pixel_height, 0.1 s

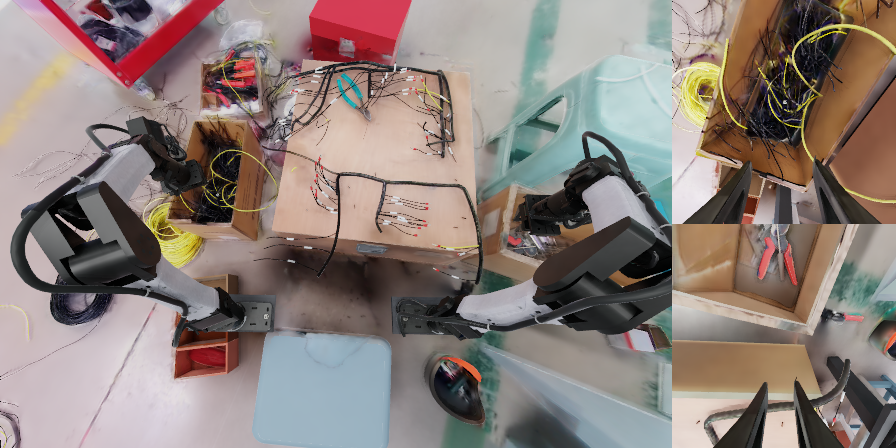R 498 657 187, 6 100 -3, -6 -2 -100, 22. L -415 681 316, -7 98 18, 93 0 36, 54. Camera 1011, 0 96 28, 100 0 0

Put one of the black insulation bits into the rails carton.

R490222362504519504495 L195185331500500500501
